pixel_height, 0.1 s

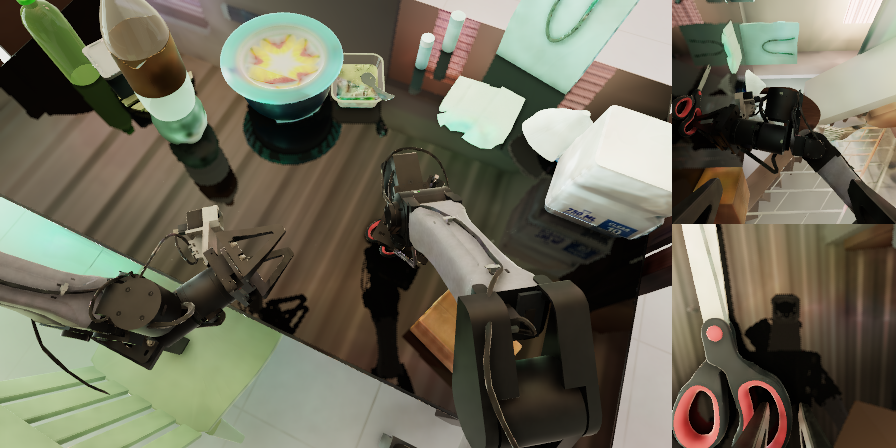R 131 698 268, 13 97 21, 87 -1 -50, 23. L -79 515 194, 80 -3 59, -1 -100 -3, 92. Camera 712, 0 92 40, 100 0 0

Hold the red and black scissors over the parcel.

R405244013500500500499 L280245197500500500500
